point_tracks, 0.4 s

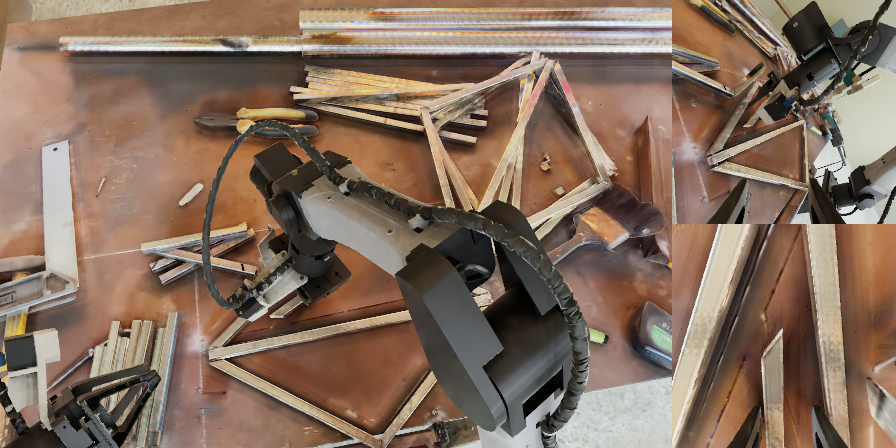R -46 92 729, -14 55 83, -62 -70 36, 37. L -208 167 554, 70 -52 49, 54 -8 -84, 42. Camera 702, 0 -47 -88
0: (312.2, 245.3, 0.630)
1: (315.6, 303.5, 0.719)
2: (292.0, 273.7, 0.739)
10: (33.7, 461.2, 0.495)
11: (150.0, 383.7, 0.528)
12: (137.4, 373.5, 0.580)

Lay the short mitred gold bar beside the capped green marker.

0: (314.3, 251.2, 0.638)
1: (317.7, 308.4, 0.726)
2: (296.4, 281.5, 0.746)
10: (31.1, 461.4, 0.491)
11: (148.9, 384.8, 0.521)
12: (136.7, 373.0, 0.575)
